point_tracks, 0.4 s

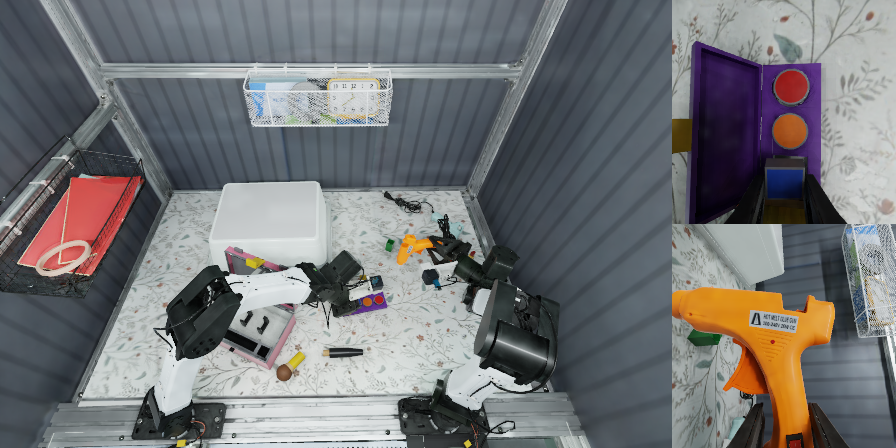R 264 55 873, -61 -53 58, 5 -76 -65, 29. L 50 219 904, 43 39 81, 21 83 -51, 25. Camera 867, -1 -64 -77
0: (470.0, 271.3, 0.804)
1: (430.2, 250.4, 0.889)
2: (434.6, 237.5, 0.858)
10: (335.3, 292.3, 0.807)
11: (355.7, 309.3, 0.893)
12: (351.9, 294.0, 0.916)

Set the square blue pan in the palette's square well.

0: (470.0, 271.3, 0.804)
1: (431.5, 246.7, 0.880)
2: (433.3, 241.5, 0.867)
10: (334.8, 295.4, 0.804)
11: (354.6, 310.8, 0.892)
12: (351.4, 297.3, 0.912)
